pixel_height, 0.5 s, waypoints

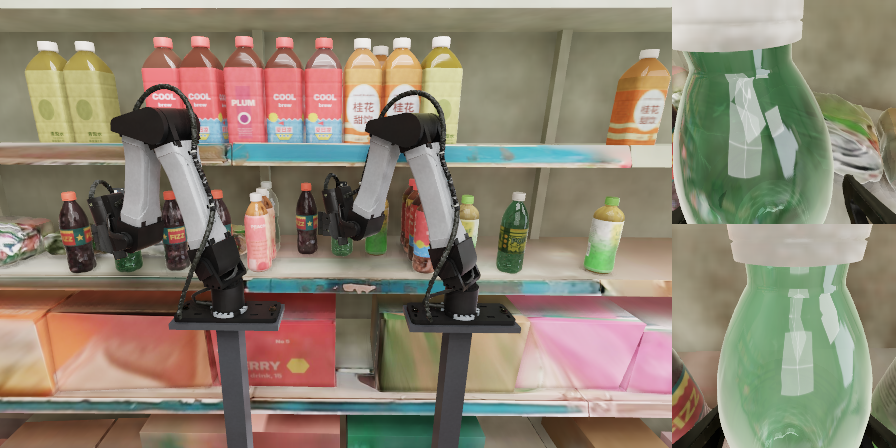R 17 288 1026, 3 18 98, 100 0 -3, 86. L -543 287 910, -38 18 91, 92 0 39, 86. Camera 391, 0 28 96, 100 0 0

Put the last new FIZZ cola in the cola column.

R342221104500500500501 L129234105500505501501
